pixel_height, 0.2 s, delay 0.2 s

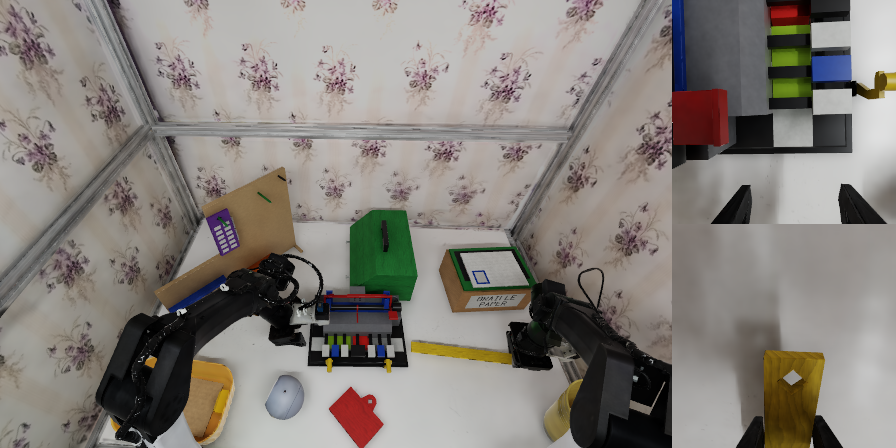R 437 804 316, 1 100 3, -9 3 -100, 26. L -90 774 369, 44 90 0, -2 1 -100, 54. Camera 851, 0 72 70, 100 1 0

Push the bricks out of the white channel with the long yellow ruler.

R499339051497492499474 L302333078500500500501
